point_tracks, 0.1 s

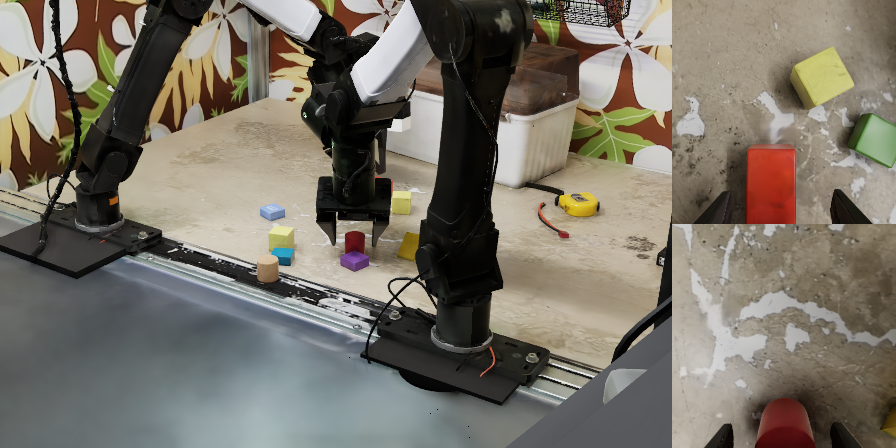R 26 20 1370, 1 72 69, 100 3 -5, 55. L 56 -87 1572, 39 92 8, -56 30 -77, 53. Camera 592, 0 -92 -40
0: (354.1, 175.0, 1.286)
1: (327.7, 237.0, 1.372)
2: (380.1, 238.8, 1.368)
10: (341.6, 103.8, 1.563)
11: (357.8, 176.9, 1.544)
12: (381.5, 165.4, 1.601)

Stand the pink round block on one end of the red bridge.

0: (354.8, 179.5, 1.290)
1: (329.3, 241.9, 1.374)
2: (380.8, 243.4, 1.370)
10: (332.1, 70.9, 1.532)
11: (347.5, 145.8, 1.515)
12: (373.2, 134.3, 1.571)
